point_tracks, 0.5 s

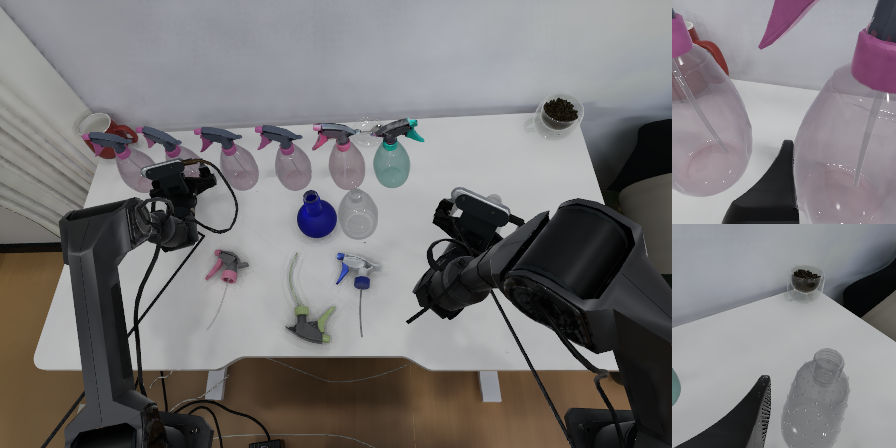R 265 -18 742, 53 -50 68, 84 44 -33, 99. L -351 -129 1002, -19 -67 72, 97 -25 1, 75. Camera 850, -10 -46 -88
0: (466.8, 251.4, 0.661)
1: (457.4, 199.0, 0.762)
2: (523.5, 228.5, 0.722)
10: (181.7, 201.2, 0.916)
11: (205.2, 163.3, 1.003)
12: (165.5, 173.7, 1.002)

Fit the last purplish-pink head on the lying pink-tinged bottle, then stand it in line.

0: (466.2, 250.5, 0.658)
1: (456.3, 197.4, 0.759)
2: (522.7, 227.4, 0.721)
10: (181.5, 201.8, 0.916)
11: (198.3, 166.0, 1.003)
12: (172.8, 172.4, 1.002)
